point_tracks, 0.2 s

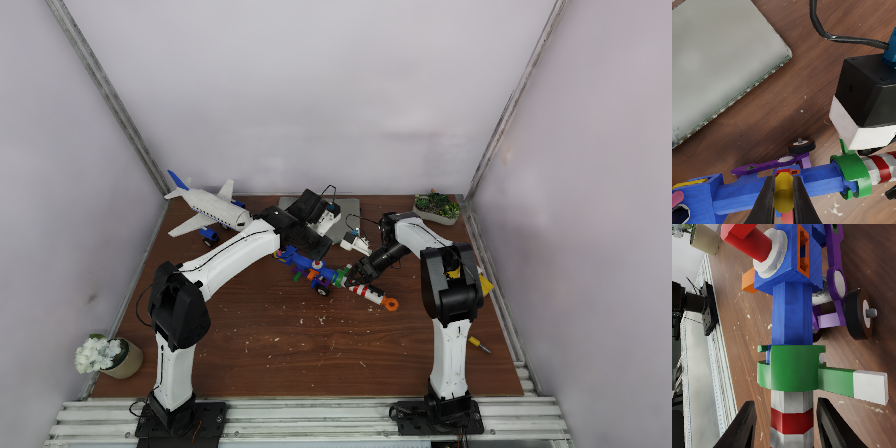R 43 159 896, -75 60 29, 32 -6 95, 44. L -40 63 891, 31 25 92, 77 50 -40, 14. Camera 896, 1 -63 -78
0: (385.1, 256.5, 0.861)
1: (348.0, 283.4, 0.866)
2: (354.3, 278.1, 0.927)
10: (304.4, 237.8, 0.781)
11: (326.4, 249.9, 0.884)
12: (317.3, 243.5, 0.898)

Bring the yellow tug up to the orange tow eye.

0: (393.9, 252.9, 0.854)
1: (357.1, 281.1, 0.858)
2: (363.5, 276.7, 0.919)
10: (304.8, 238.3, 0.780)
11: (326.6, 250.5, 0.883)
12: (317.7, 244.2, 0.896)
